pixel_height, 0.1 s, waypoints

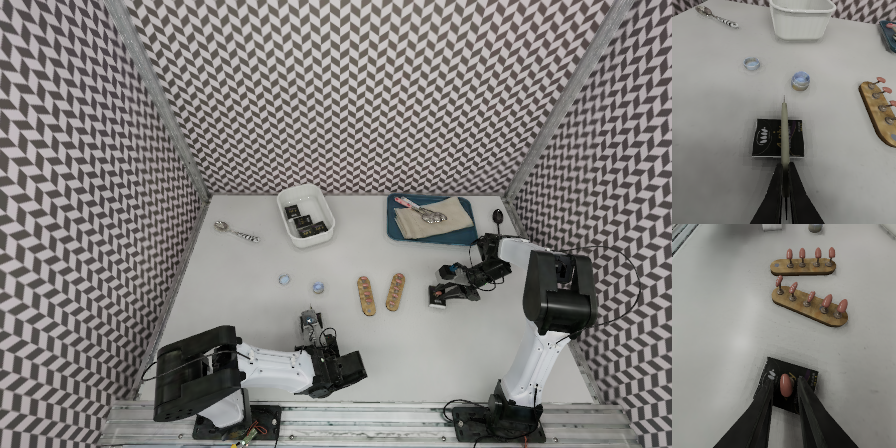R 299 845 422, -70 71 -9, -11 1 99, 27. L -62 845 302, -13 59 80, 97 -7 21, 8. Camera 884, -1 78 63, 100 1 0

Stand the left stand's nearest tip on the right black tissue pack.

R444288067501499500502 L314335027499500506492
